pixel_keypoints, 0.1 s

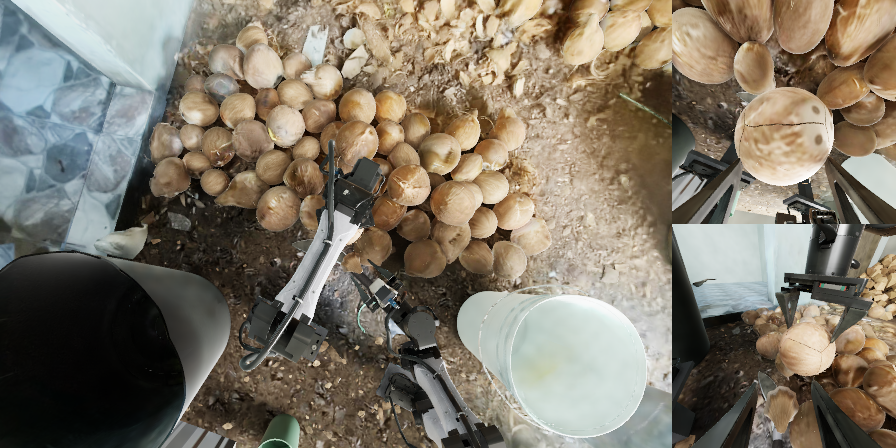R 66 118 770, -67 -71 23, 73 -68 3, 53. L 20 -5 781, -1 14 99, 98 -22 4, 82. Camera 1045, 0 -10 -100

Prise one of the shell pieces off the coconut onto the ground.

R538634526504576530537557532 L508481501519479504494514496
